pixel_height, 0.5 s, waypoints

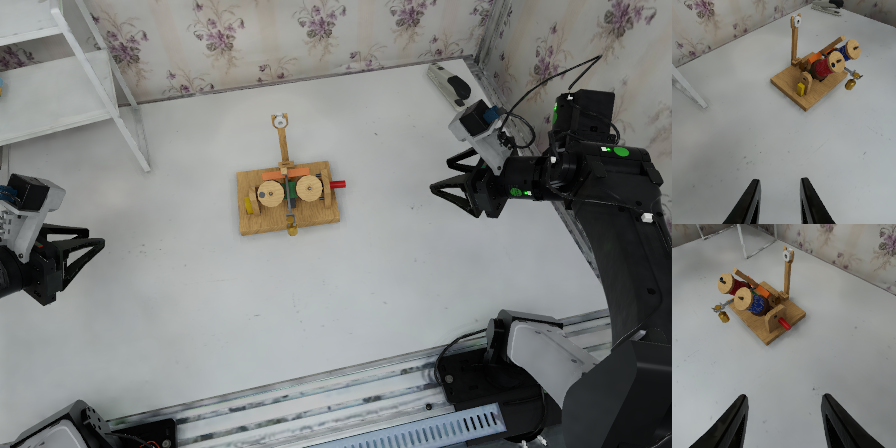R 168 503 407, -71 53 46, 54 1 84, 55. L -337 506 295, 46 53 71, 84 0 -55, 29. Camera 712, 0 84 54, 100 0 0

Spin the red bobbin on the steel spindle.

done
